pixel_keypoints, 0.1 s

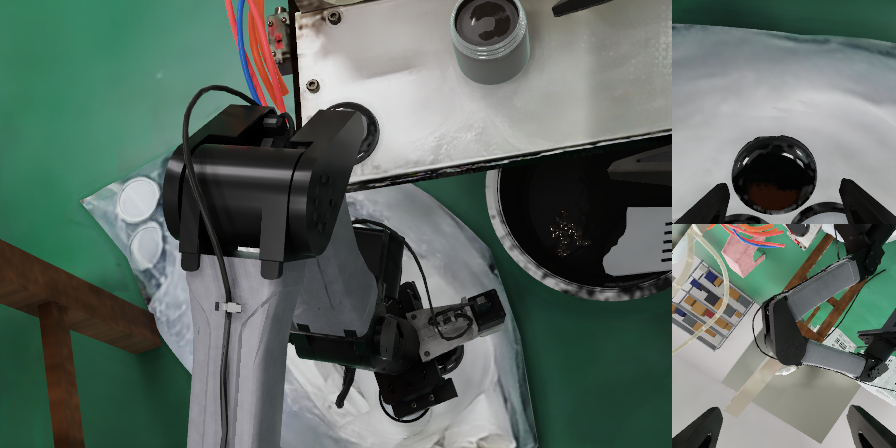R 143 -73 482, -79 18 58, 39 88 26, 90. L 101 142 998, 47 21 86, 30 87 -38, 80. Camera 1013, -25 -30 -92

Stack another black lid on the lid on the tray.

R923187500737142499804438501 L549674504614750504583622502
